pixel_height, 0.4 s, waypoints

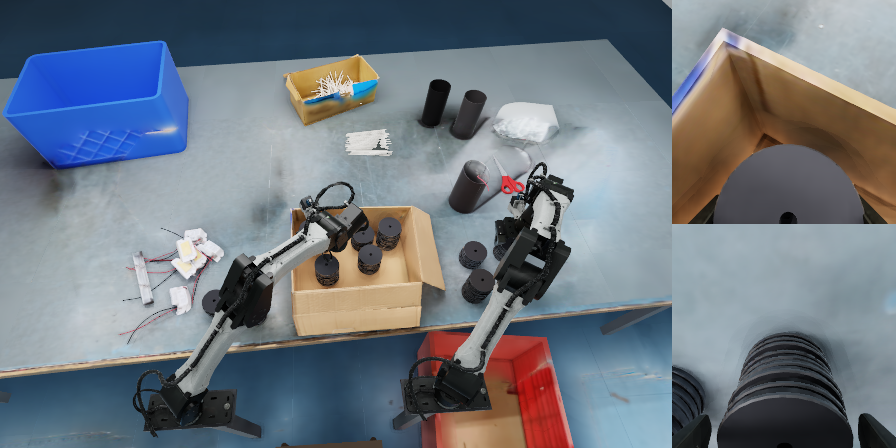R 515 930 539, 0 100 3, 100 0 -9, 85. L -77 915 570, -41 70 58, 84 5 54, 67. Camera 996, 0 84 55, 100 0 0

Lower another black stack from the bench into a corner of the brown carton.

R512244062500500500495 L311232083500500499459
